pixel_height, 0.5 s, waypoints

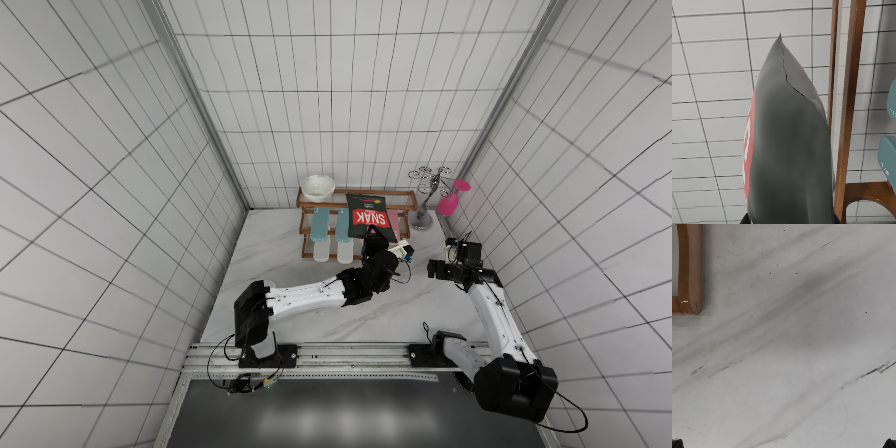R 406 726 393, 7 82 56, 99 0 -11, 91. L 113 523 418, 2 2 100, -4 100 -2, 27. Camera 889, 0 76 65, 100 0 0

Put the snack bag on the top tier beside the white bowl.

R441269163500500500501 L373228376502498497498
